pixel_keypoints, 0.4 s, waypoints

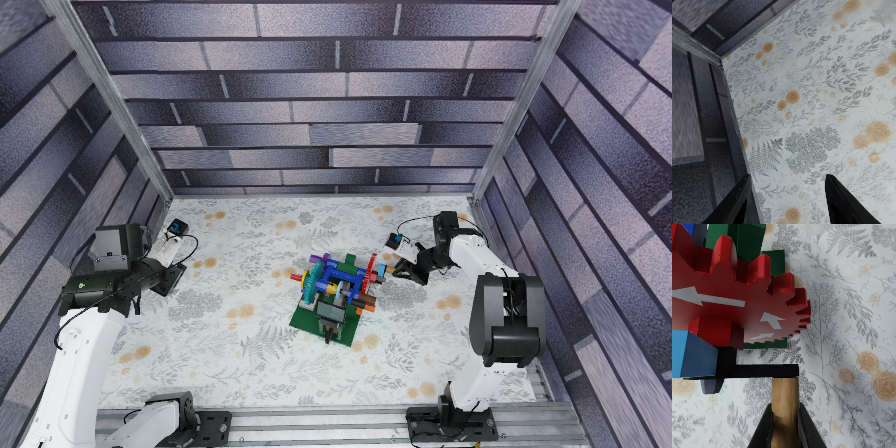R 172 132 907, -61 36 70, 34 -68 65, 18. L -379 92 738, -8 -5 100, 85 51 10, 56. Camera 903, 0 -63 -78

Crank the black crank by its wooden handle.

R598547495562567504564559491 L308576500348571500320549501
